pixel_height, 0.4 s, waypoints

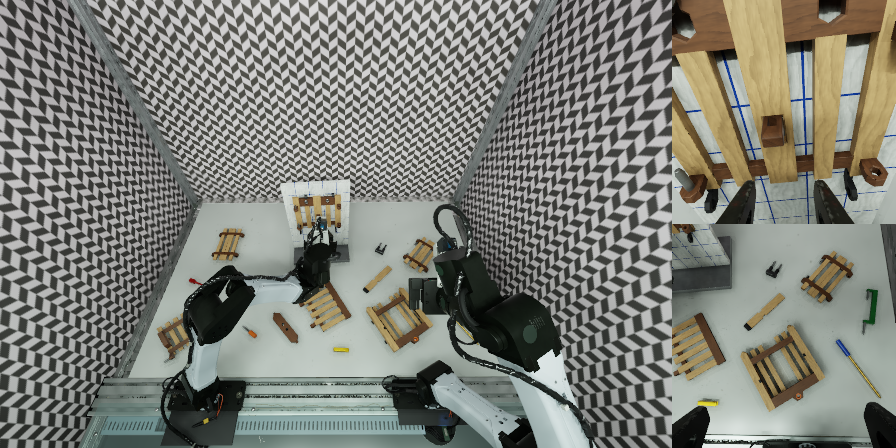R 210 561 277, -2 77 64, 100 2 1, 92. L -61 708 558, -5 10 99, 99 10 4, 34. Camera 887, -1 77 63, 100 1 0

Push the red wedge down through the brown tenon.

R433287327 L319224220509498489499
